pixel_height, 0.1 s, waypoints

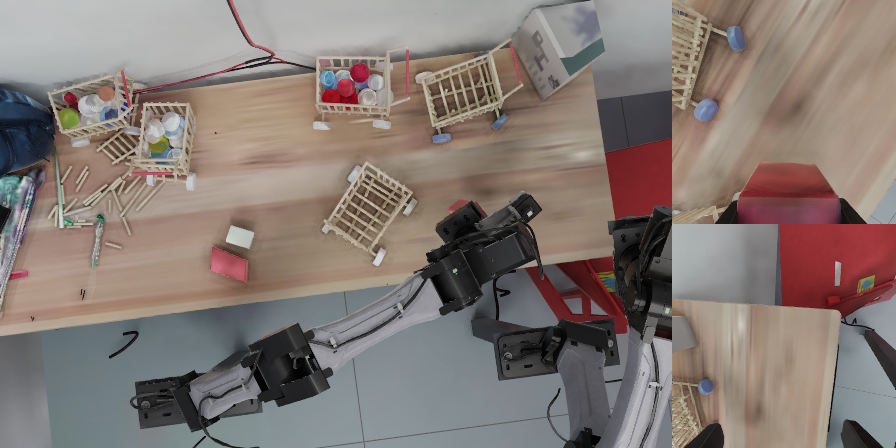R 448 1247 61, 19 92 35, 19 32 -93, 68. L 234 1335 102, 24 85 47, 63 23 -74, 50. Camera 1474, 1 100 7, 100 -1 0

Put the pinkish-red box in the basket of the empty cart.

R631243227500499500501 L448206198493489495498
